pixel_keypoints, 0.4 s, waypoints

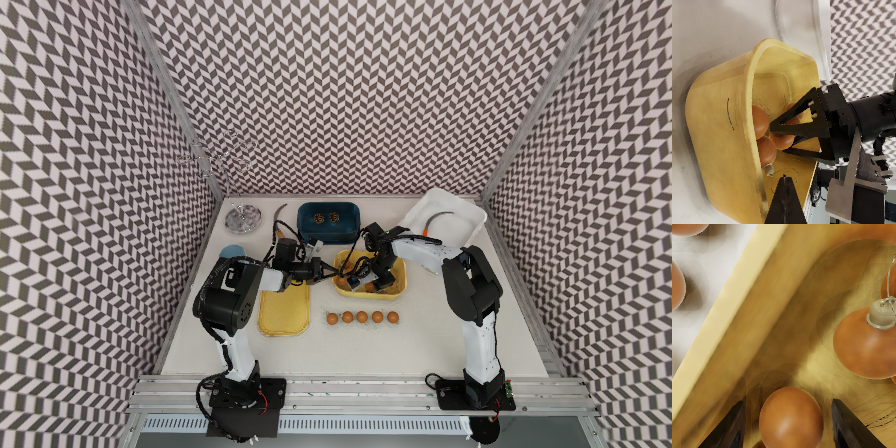R 117 209 928, -23 71 66, -49 -68 55, 54. L -3 158 907, 94 7 34, 34 -45 -83, 0. Camera 882, 0 -63 -78

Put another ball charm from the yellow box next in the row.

R547560500540603502529581496 L464573503499573507497577506
